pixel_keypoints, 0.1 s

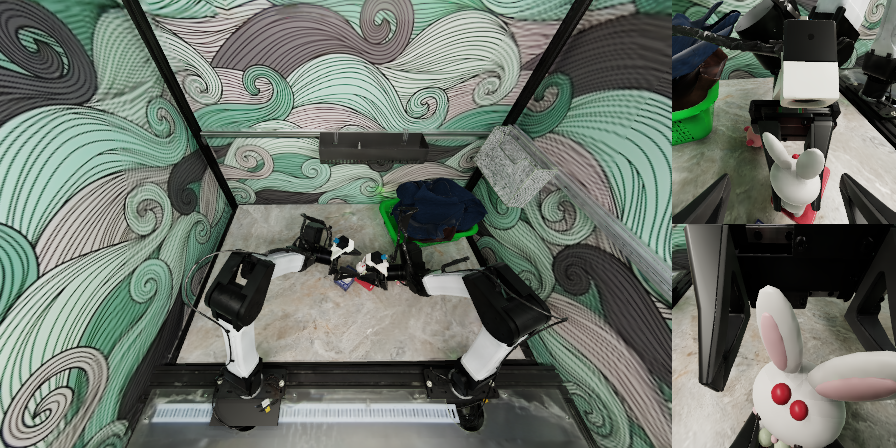R 89 175 770, -94 10 32, 14 -76 64, 31. L 71 136 745, 97 25 8, -14 75 -65, 78. Camera 799, 0 -65 -76

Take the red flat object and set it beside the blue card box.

R560572500525577513525570487 L490550502522583502525545501
